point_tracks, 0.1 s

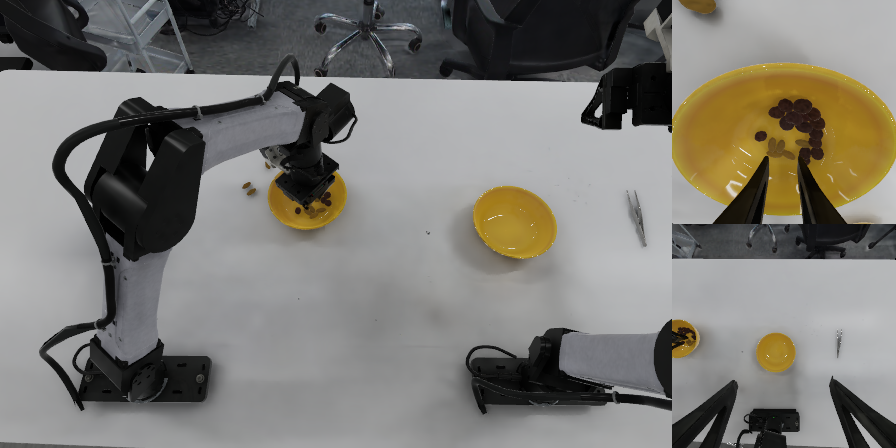R 364 -134 510, 0 -1 100, 100 1 0, 92. L -48 -48 788, 2 45 89, 66 -68 33, 26. Camera 715, -1 -46 -89
0: (717.7, 84.8, 0.390)
1: (583.0, 115.8, 0.510)
2: (672.4, 116.9, 0.510)
10: (305.7, 162.8, 0.681)
11: (319.3, 191.4, 0.796)
12: (303.0, 207.3, 0.781)

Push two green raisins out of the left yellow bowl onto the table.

0: (717.9, 84.6, 0.390)
1: (583.0, 115.6, 0.510)
2: (672.6, 116.7, 0.510)
10: (305.2, 170.9, 0.697)
11: (316.8, 199.7, 0.810)
12: (301.1, 215.1, 0.793)
